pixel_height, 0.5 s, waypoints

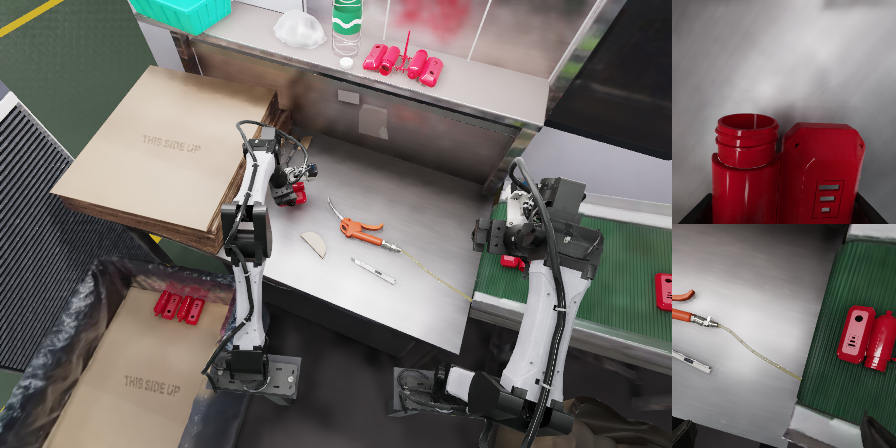R 348 643 351, 6 86 51, 99 0 -12, 92. L -132 905 648, 24 96 16, 27 9 -96, 74. Camera 962, 1 86 51, 100 -2 0

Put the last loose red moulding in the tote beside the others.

R498238319500500500501 L290195065499427501486
